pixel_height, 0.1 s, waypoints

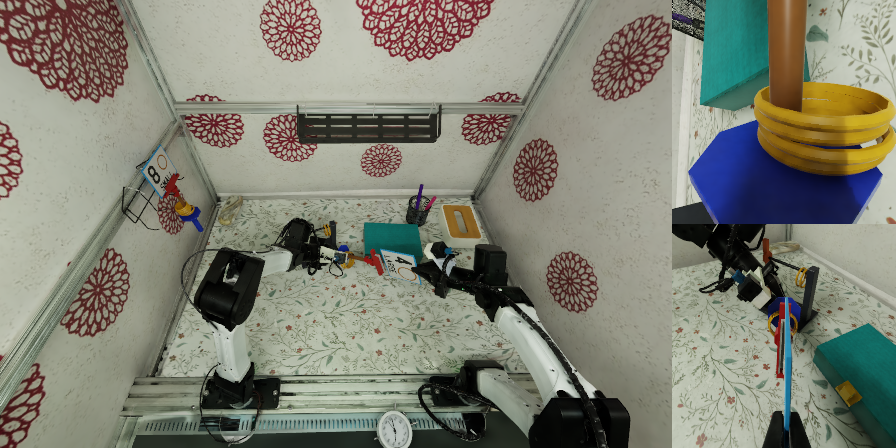R 225 670 394, -78 39 49, 53 -2 85, 2. L -11 805 539, 67 62 41, -13 64 -76, 19. Camera 885, 0 77 64, 100 0 0

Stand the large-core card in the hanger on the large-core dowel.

R417270212498500500498 L333253078499500501481
